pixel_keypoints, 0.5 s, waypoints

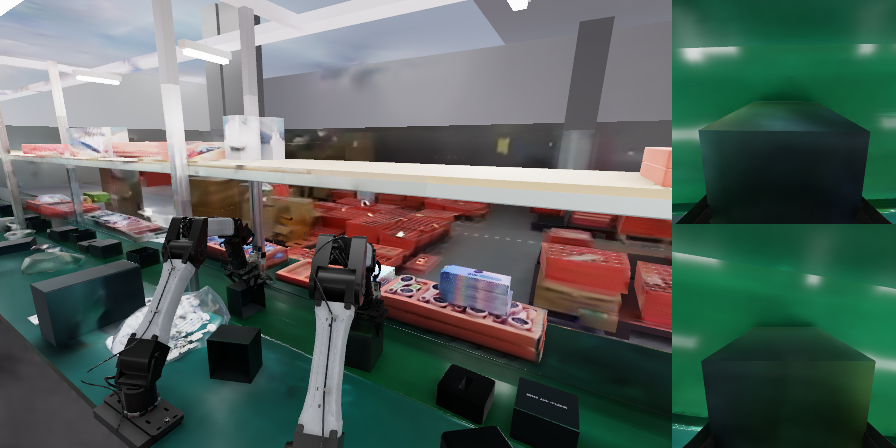R 82 294 961, 11 89 44, 90 10 -42, 75. L -323 226 1231, 14 90 42, 81 14 -57, 75. Camera 593, 0 -97 -24

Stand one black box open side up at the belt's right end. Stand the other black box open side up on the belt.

R526592494516639494544649496 L402541496419588498403580494
